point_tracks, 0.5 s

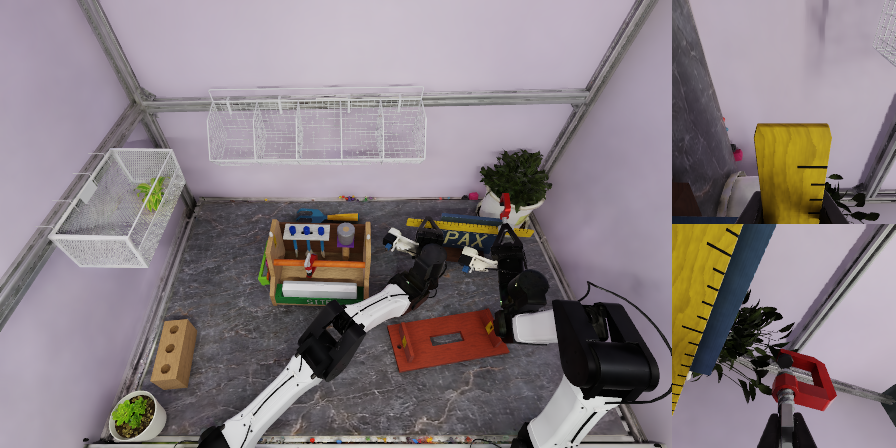R 420 14 846, 12 -88 45, -52 -45 -73, 5. L 255 2 953, 19 -76 63, -1 -64 -77, 27. Camera 872, -2 -64 -77
0: (511.5, 275.9, 0.791)
1: (507.0, 231.9, 0.855)
2: (505.4, 227.4, 0.836)
10: (426.7, 260.2, 0.878)
11: (429.3, 219.1, 0.935)
12: (426.0, 230.0, 0.971)

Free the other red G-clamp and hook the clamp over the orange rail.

0: (509.9, 277.3, 0.799)
1: (504.0, 235.1, 0.869)
2: (502.6, 231.2, 0.855)
10: (426.9, 260.0, 0.877)
11: (429.1, 220.5, 0.939)
12: (426.8, 228.2, 0.965)
